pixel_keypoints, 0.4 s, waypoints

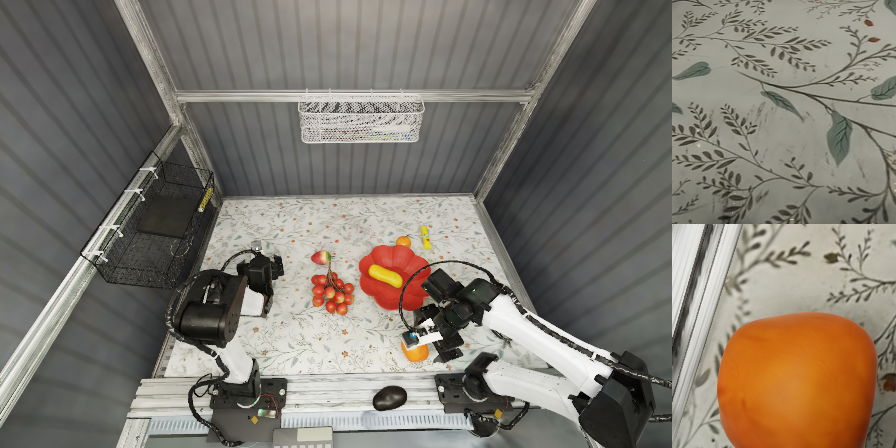R 247 320 745, -26 71 66, -35 -70 62, 95. L -267 127 960, -30 -40 86, 95 -15 26, 96. Camera 876, 0 -64 -77

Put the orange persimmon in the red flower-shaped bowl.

R599660569590719564568657562
